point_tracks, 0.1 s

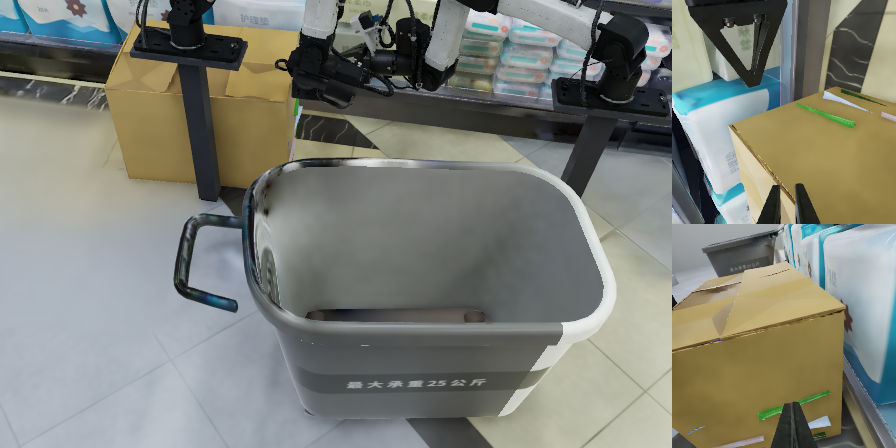R -1 -378 1545, -98 -10 20, 21 -61 76, 0. L -56 -324 1449, -1 -22 98, -10 97 22, 10. Camera 1203, 4 -64 -76
0: (387.4, 62.6, 1.521)
1: (334.8, 61.9, 1.537)
2: (336.7, 58.3, 1.553)
10: (308.7, 74.1, 1.332)
11: (309.6, 81.0, 1.452)
12: (310.9, 66.9, 1.446)

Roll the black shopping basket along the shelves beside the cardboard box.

0: (387.2, 62.5, 1.520)
1: (334.6, 61.9, 1.535)
2: (336.4, 58.1, 1.550)
10: (307.5, 75.5, 1.335)
11: (307.5, 82.1, 1.455)
12: (309.0, 67.9, 1.449)
